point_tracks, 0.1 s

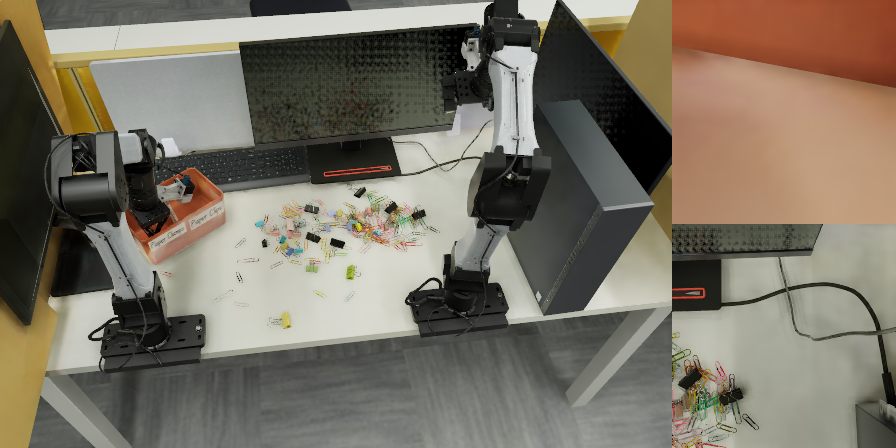R 269 -236 1068, -4 21 98, 99 -9 6, 95. L -421 10 1219, -13 64 75, 66 62 -42, 31. Camera 977, 0 -64 -76
0: (490.4, 76.5, 0.951)
1: (442.9, 107.7, 1.065)
2: (499.2, 103.3, 1.071)
10: (143.1, 192.2, 1.128)
11: (156.4, 235.6, 1.208)
12: (144.9, 221.6, 1.230)

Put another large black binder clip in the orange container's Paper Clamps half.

0: (490.3, 76.5, 0.951)
1: (442.8, 107.7, 1.065)
2: (499.2, 103.3, 1.071)
10: (141.5, 191.8, 1.125)
11: (154.2, 233.4, 1.208)
12: (145.2, 222.2, 1.225)
